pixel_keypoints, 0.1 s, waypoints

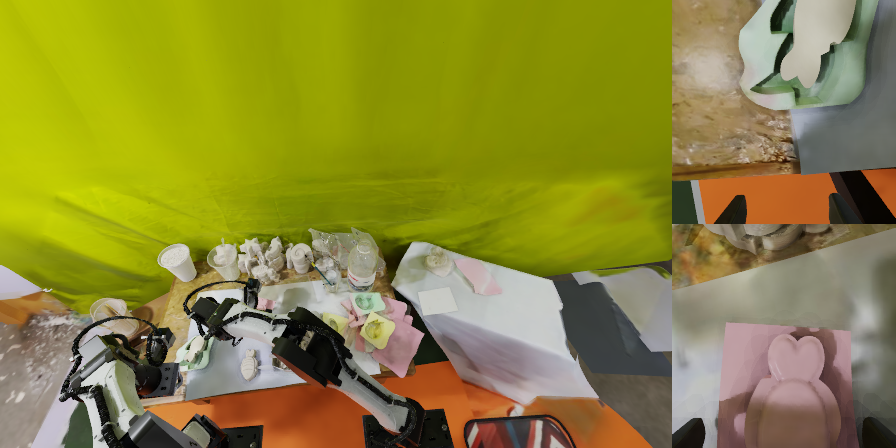R -249 279 872, 8 13 99, 99 14 -10, 87. L -416 394 703, 2 52 85, 100 -9 3, 47. Camera 862, -1 -65 -76

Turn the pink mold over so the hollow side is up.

R406642503407627500435634505 L305732500349733500319737500
